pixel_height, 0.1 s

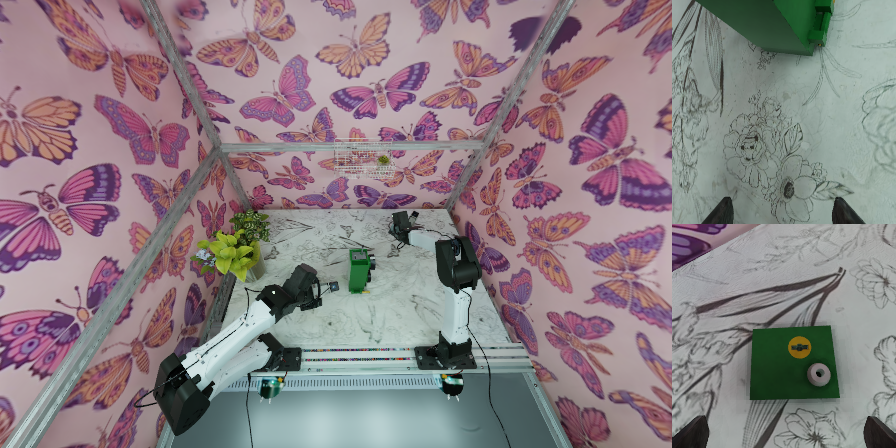R 342 829 643, 36 70 62, 83 6 -56, 91. L -71 748 312, 35 82 46, 24 39 -89, 56. Camera 889, 0 76 65, 100 0 0

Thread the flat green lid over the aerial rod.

R405235053494501495501 L318290141500500500501
